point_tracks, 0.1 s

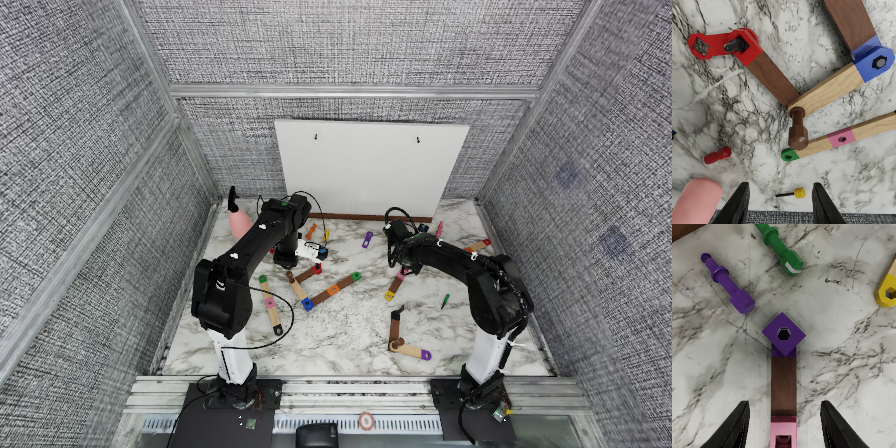R 256 121 966, 29 20 94, 83 43 -35, 50. L -146 114 870, -10 57 81, -11 81 -58, 44. Camera 886, 0 -64 -77
0: (407.9, 255.7, 0.853)
1: (400.5, 254.1, 0.978)
2: (419.2, 263.6, 0.953)
10: (287.5, 240.1, 0.773)
11: (287.0, 269.5, 0.851)
12: (291.3, 251.5, 0.889)

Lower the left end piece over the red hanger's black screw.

0: (407.9, 255.7, 0.854)
1: (400.4, 254.1, 0.978)
2: (419.2, 263.6, 0.954)
10: (293.1, 238.7, 0.795)
11: (294.4, 269.1, 0.870)
12: (293.7, 251.6, 0.909)
